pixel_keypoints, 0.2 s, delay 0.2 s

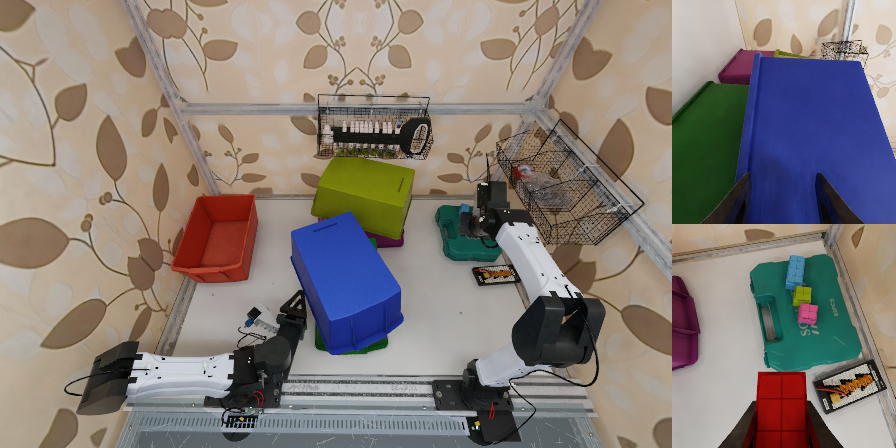R 412 11 866, 20 7 98, 97 16 -21, 31. L -95 199 758, 21 -71 67, 7 -67 -74, 47. Camera 888, -1 -65 -76

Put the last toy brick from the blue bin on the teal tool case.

R651519632638513610644515618 L450678500465601496465621504
